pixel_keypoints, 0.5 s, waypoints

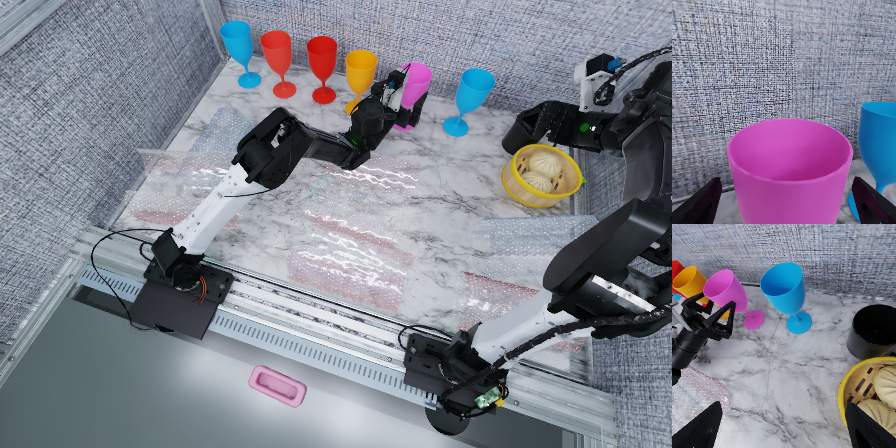R 407 -203 622, -27 -40 88, 95 6 32, 89. L 187 -353 810, 58 -78 21, 81 53 -26, 92. Camera 710, 0 -44 -90

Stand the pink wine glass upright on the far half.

R762361500680342499722356502 L545351513590317510550288511
